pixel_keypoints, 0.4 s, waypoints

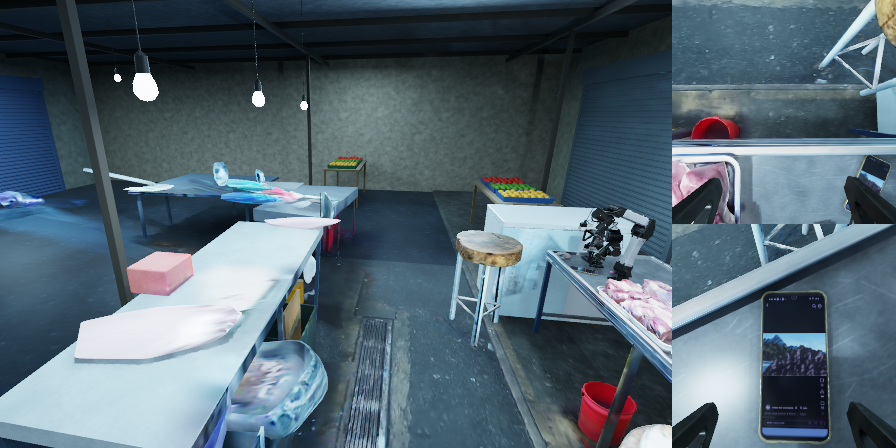R 1802 276 2446, -43 73 52, 59 -21 78, 92. L 1609 115 2208, -46 81 36, 18 -31 93, 92. Camera 1082, 0 -95 -30

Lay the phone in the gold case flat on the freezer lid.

R760551515746571517746563516
